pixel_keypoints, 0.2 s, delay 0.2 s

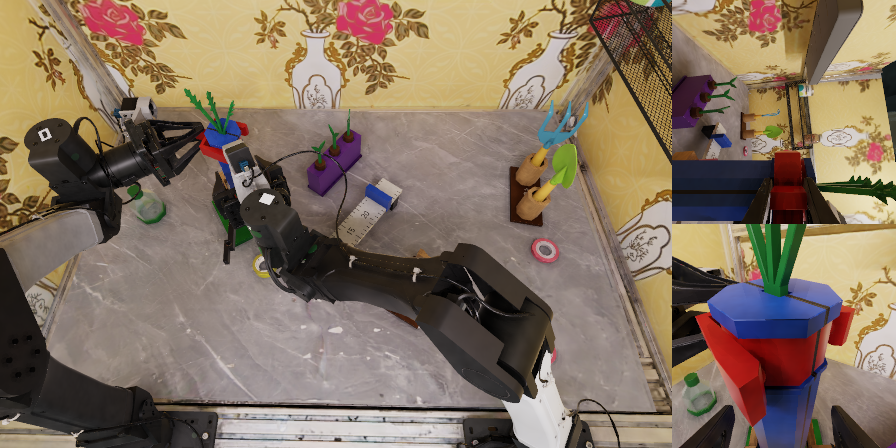R -165 -91 641, -48 -71 51, 87 -43 23, 66. L -224 -145 606, 86 -45 23, 3 -41 -91, 22. Camera 726, -2 -49 -87

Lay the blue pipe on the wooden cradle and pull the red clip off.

R429491525377434520425403521 L290411500359354504366375497
